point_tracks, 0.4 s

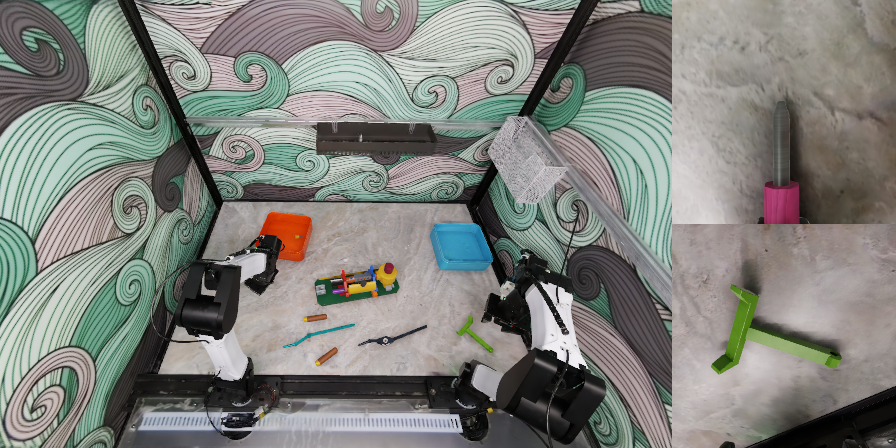R 442 279 766, 0 64 77, 87 38 -32, 50. L -269 212 962, -34 46 82, 49 -66 57, 13. Camera 887, 1 -65 -76
0: (515.6, 306.0, 0.675)
1: (481.0, 317.7, 0.777)
2: (507.2, 330.0, 0.755)
10: (263.3, 274.0, 0.863)
11: (262.4, 280.8, 0.972)
12: (256.2, 288.3, 0.953)

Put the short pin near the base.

0: (515.6, 305.9, 0.675)
1: (480.9, 317.6, 0.778)
2: (507.3, 330.1, 0.755)
10: (265.3, 273.8, 0.868)
11: (262.7, 281.7, 0.973)
12: (259.0, 286.1, 0.961)
